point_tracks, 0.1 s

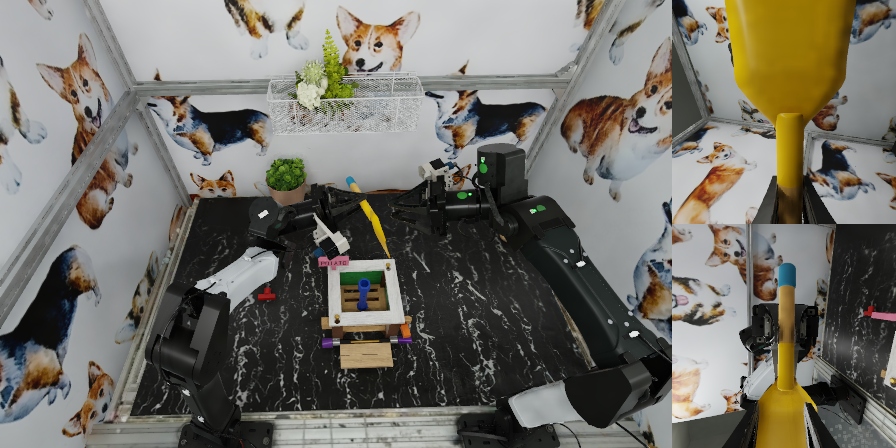R 114 -28 648, -95 4 31, 27 60 75, 34. L 50 -46 692, 96 -24 -15, 27 61 75, 16. Camera 891, -1 -64 -76
0: (465.1, 205.7, 0.610)
1: (394.7, 199.8, 0.628)
2: (398.7, 217.9, 0.668)
10: (304.3, 215.4, 0.710)
11: (363.0, 206.6, 0.706)
12: (359.2, 194.8, 0.679)

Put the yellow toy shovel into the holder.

0: (453.8, 205.6, 0.623)
1: (385.1, 199.5, 0.640)
2: (389.5, 217.6, 0.680)
10: (304.2, 215.8, 0.709)
11: (362.2, 204.4, 0.698)
12: (360.1, 197.8, 0.683)
